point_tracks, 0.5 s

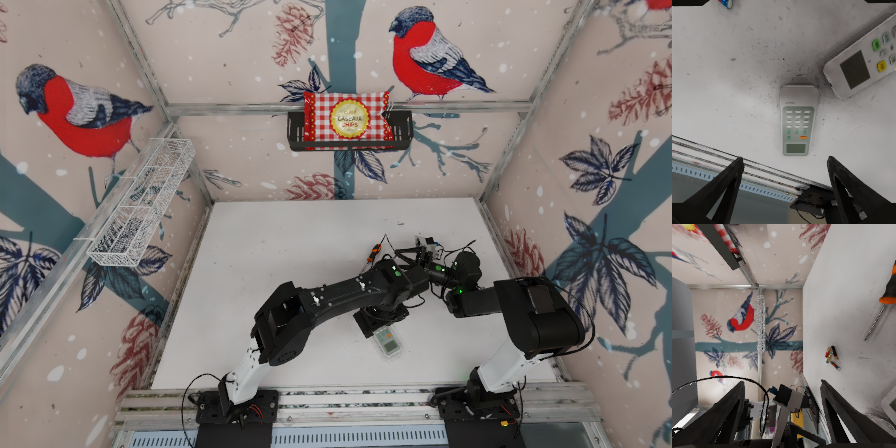R 176 106 834, -92 -29 25, 0 65 76, 75. L 117 275 792, -1 65 76, 88 -35 31, 85. Camera 875, 0 -64 -77
0: (438.4, 274.5, 0.803)
1: (399.2, 251.1, 0.797)
2: (394.0, 269.4, 0.870)
10: (384.3, 305.1, 0.700)
11: (394.2, 315.3, 0.808)
12: (362.2, 332.8, 0.775)

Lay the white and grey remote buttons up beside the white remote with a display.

0: (438.5, 274.3, 0.803)
1: (399.2, 251.0, 0.797)
2: (394.1, 269.3, 0.870)
10: (382.7, 303.9, 0.689)
11: (393.4, 314.3, 0.797)
12: (360.6, 332.3, 0.765)
